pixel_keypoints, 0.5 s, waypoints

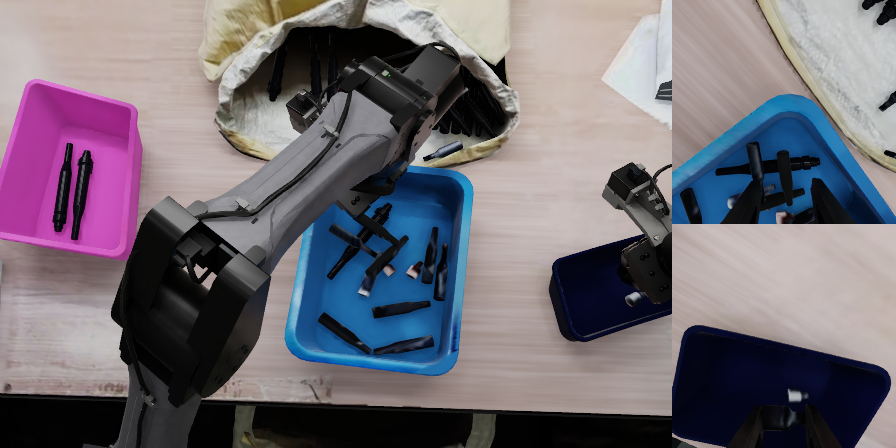R 366 52 767, -9 20 98, 88 -45 18, 30. L 22 -47 785, -15 20 97, 69 -68 24, 38. Camera 812, 0 -37 -93

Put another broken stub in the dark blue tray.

R861538496793563501806552494 L552410502540430502510483496
